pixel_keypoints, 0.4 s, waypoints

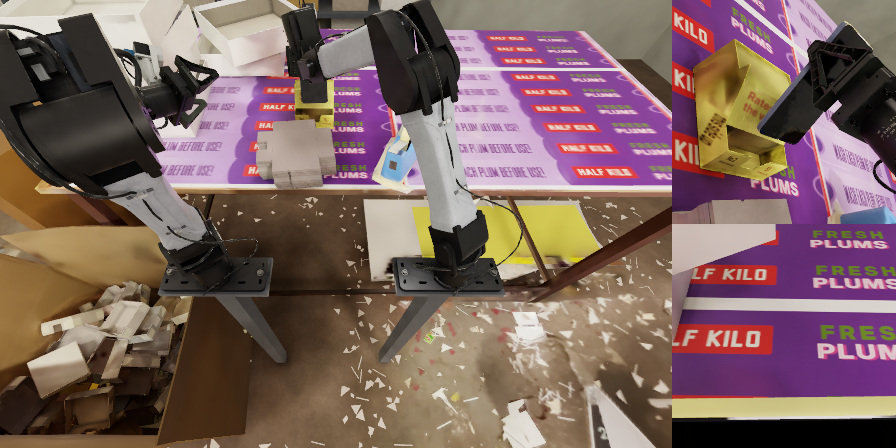R -63 -441 777, -1 -56 83, 100 -2 0, 73. L -277 -288 621, 55 -51 66, 58 -33 -74, 91. Camera 557, 1 -57 -82

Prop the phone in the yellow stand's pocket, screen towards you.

R474269514462264514492263513 L318320500379270496366325504
